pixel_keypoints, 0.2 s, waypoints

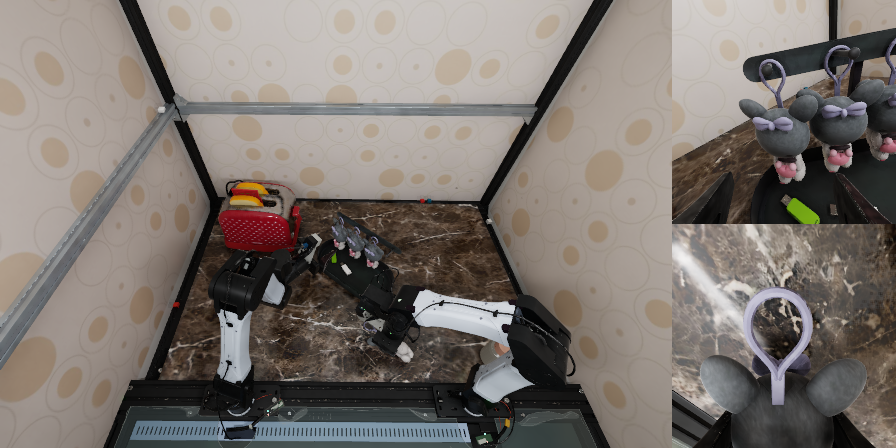R 150 331 827, -2 62 78, 59 -62 51, 59. L -39 71 961, 70 -51 49, 69 64 -32, 73. Camera 893, 2 -65 -76

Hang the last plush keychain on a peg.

R571656461554678492567650473 L452573463492557461471524467
